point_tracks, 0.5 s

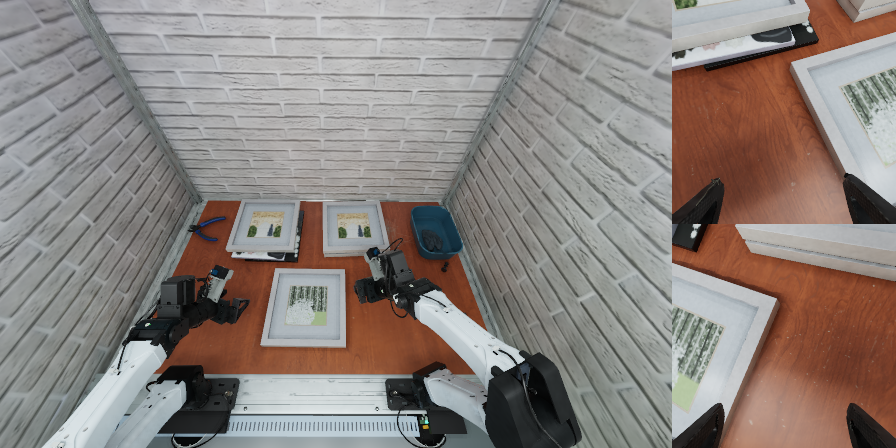R 101 195 748, -36 17 92, 91 -14 39, 86. L -308 224 716, 33 -1 94, 92 23 -32, 83. Camera 802, 1 -63 -78
0: (389.4, 288.2, 0.639)
1: (353.2, 289.4, 0.728)
2: (381.7, 281.3, 0.769)
10: (200.4, 312.0, 0.603)
11: (248.3, 303.4, 0.700)
12: (221.8, 292.3, 0.732)

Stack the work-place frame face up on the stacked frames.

0: (375.6, 305.2, 0.627)
1: (338.9, 300.5, 0.715)
2: (368.2, 291.5, 0.759)
10: (220.5, 316.2, 0.614)
11: (266.1, 307.8, 0.706)
12: (240.3, 297.7, 0.744)
